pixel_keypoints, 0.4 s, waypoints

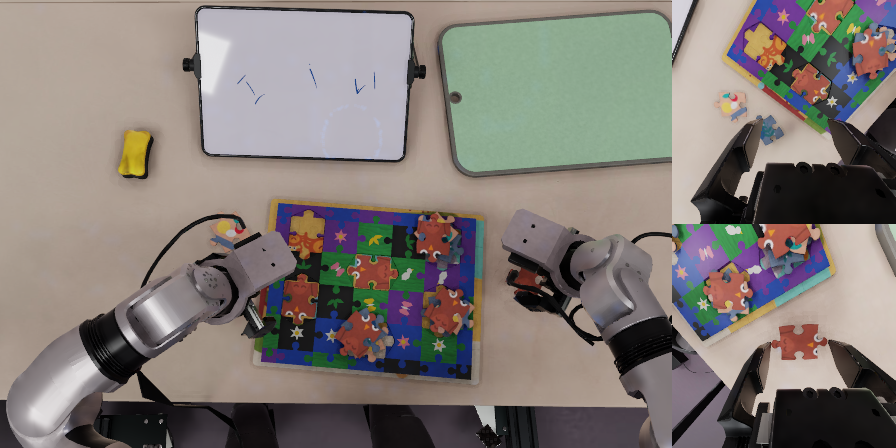R 252 64 820, -24 11 96, 51 -83 22, 67. L -102 87 797, 27 9 96, 52 82 -23, 78. Camera 859, -1 -24 -97

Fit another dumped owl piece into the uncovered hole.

R752568500680613501708534499 L418606512459684503455563508
